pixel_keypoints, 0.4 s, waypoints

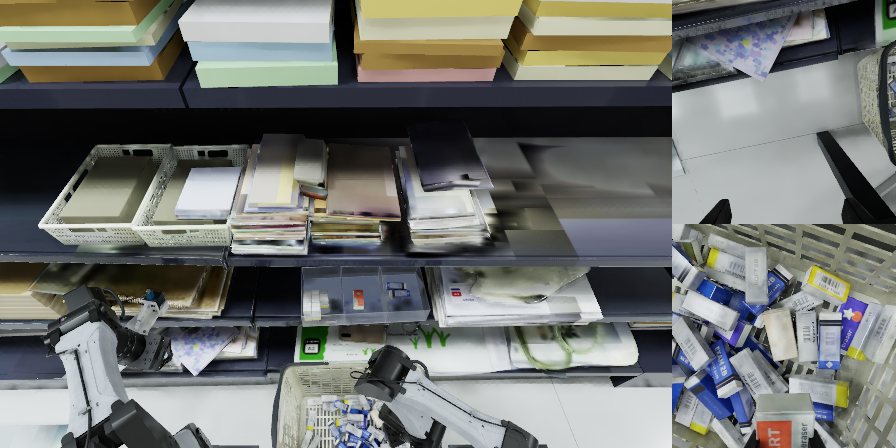R 168 600 1047, -22 40 89, 92 -22 32, 24. L -392 281 756, 5 48 88, 98 13 -13, 63. Camera 882, 0 -65 -76

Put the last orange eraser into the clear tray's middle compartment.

R560765389539753411550748406 L288680500337699501304690499
